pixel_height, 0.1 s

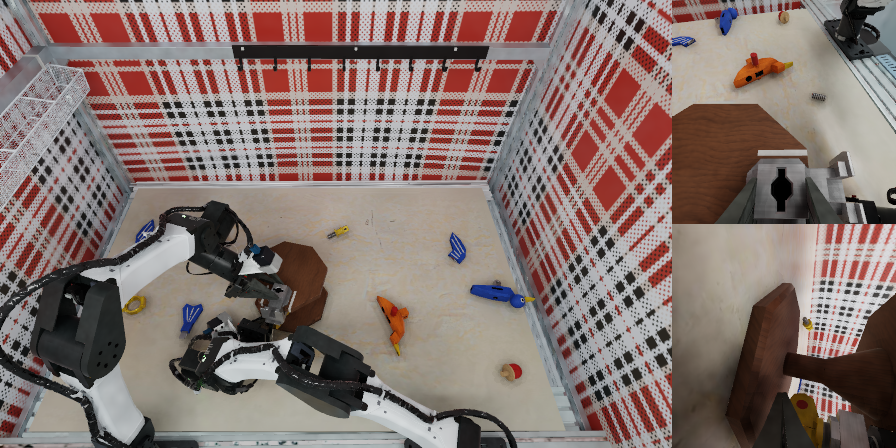R -152 845 410, 31 30 90, 10 -95 29, 0. L -124 722 414, 81 54 -20, -23 -1 -97, 30. Camera 876, 0 77 64, 100 -1 0

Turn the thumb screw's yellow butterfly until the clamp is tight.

R272320044499499500500 L276290155500500500470
